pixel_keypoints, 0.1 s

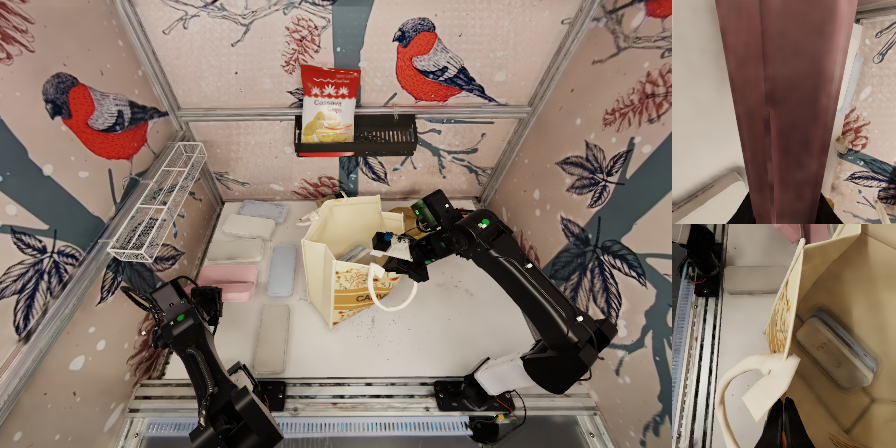R 123 111 669, -63 47 62, 3 -78 62, 4. L -338 206 799, -1 -8 100, 0 -100 -8, 27. Camera 887, -1 -64 -77

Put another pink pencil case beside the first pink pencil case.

R592538500551573503550564497 L358630530379596525380615525
